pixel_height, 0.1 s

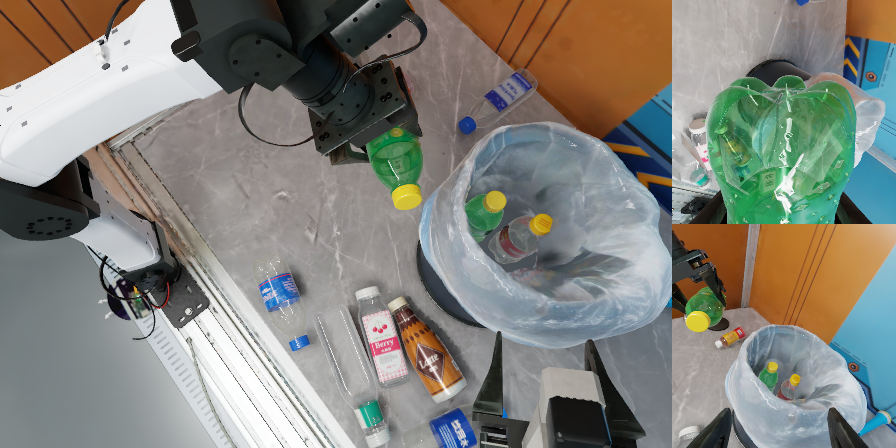R 175 384 5, 17 21 96, 95 -28 -11, 66. L 64 450 240, 57 82 -4, 80 -55 26, 58. Camera 747, 0 96 30, 100 0 0

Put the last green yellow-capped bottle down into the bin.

R538354376512500493500 L434150331495511483494
